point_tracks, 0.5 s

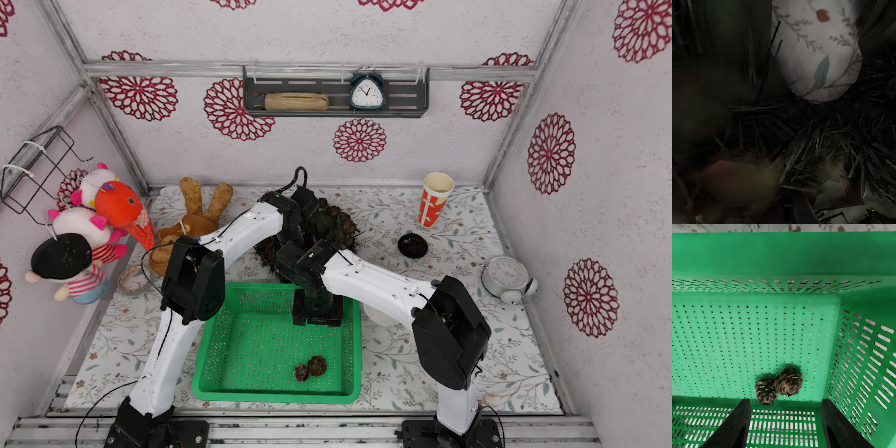R -42 220 811, -6 64 77, 100 6 3, 54. L -95 108 986, 13 59 79, 98 -21 -1, 0. Camera 873, 1 -65 -76
0: (318.6, 296.2, 0.719)
1: (300.8, 321.3, 0.810)
2: (333.8, 322.9, 0.812)
10: (291.1, 238.9, 0.891)
11: (304.9, 262.8, 0.986)
12: (297.8, 264.3, 0.986)

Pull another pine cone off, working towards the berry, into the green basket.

0: (353.2, 234.6, 0.768)
1: (333.6, 257.3, 0.871)
2: (364.4, 261.5, 0.869)
10: (292.6, 245.7, 0.914)
11: (304.7, 269.4, 1.008)
12: (297.6, 270.7, 1.008)
